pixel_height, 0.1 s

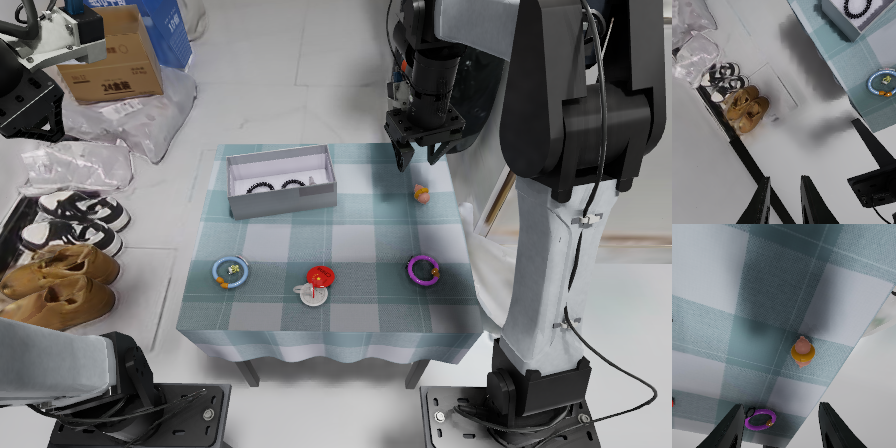R 132 470 480, 1 100 -4, 95 1 32, 53. L -325 292 354, -10 94 32, 80 27 -54, 23. Camera 571, 0 80 60, 100 0 0

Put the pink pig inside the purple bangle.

R427165098502495501501 L045127279500500500501
